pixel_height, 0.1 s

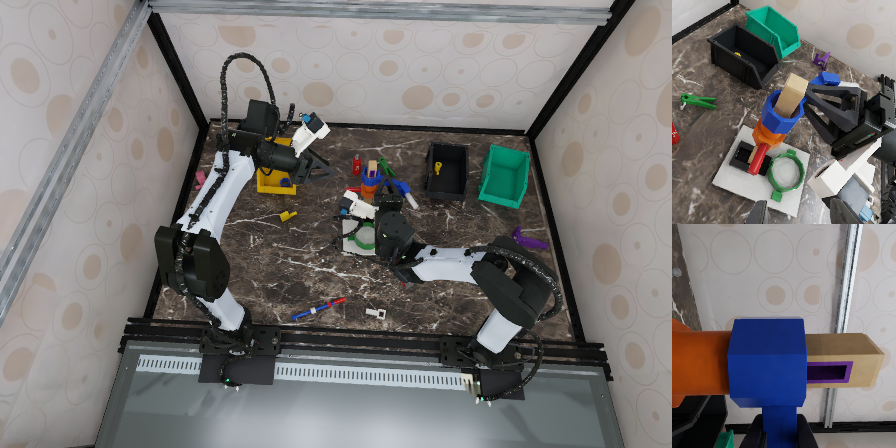R 121 754 515, 4 -1 100, 1 -100 -1, 16. L -24 690 509, 86 49 11, 30 -34 -89, 37. Camera 978, 0 89 47, 100 0 0

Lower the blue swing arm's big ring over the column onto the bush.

R385183217500500500484 L327169288500500500501
